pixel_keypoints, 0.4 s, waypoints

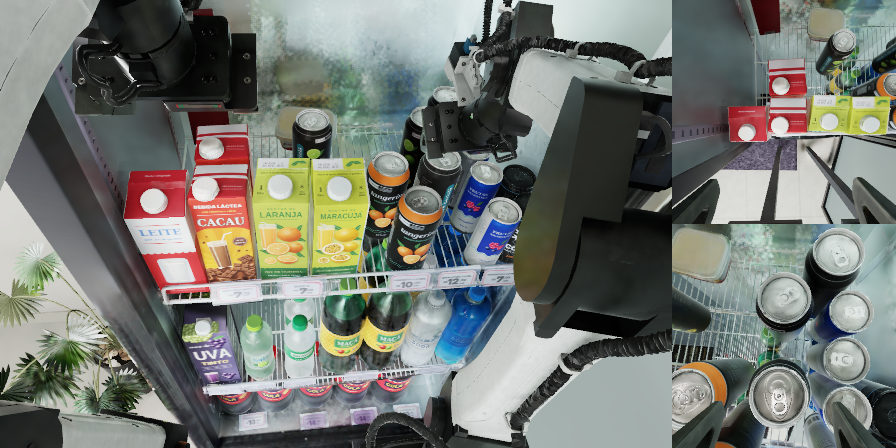R 169 -121 695, -16 8 98, 98 -11 17, 78. L -140 -113 439, -9 14 99, 99 -4 10, 94. Camera 654, 6 -62 -79

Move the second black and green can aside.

R641383565576415555635407554 L311214500
